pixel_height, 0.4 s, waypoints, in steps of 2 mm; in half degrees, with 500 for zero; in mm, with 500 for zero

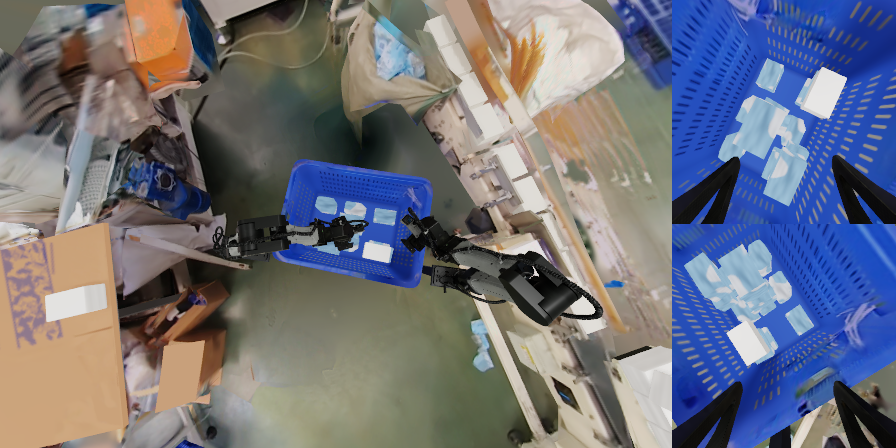R 255 935 70, -31 91 28, 69 2 72, 93. L -8 979 75, 47 87 12, 25 0 -97, 93. Camera 1753, -6 99 12, 100 7 0

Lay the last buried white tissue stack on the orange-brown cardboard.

R439228449491529488501 L370245347500532496501
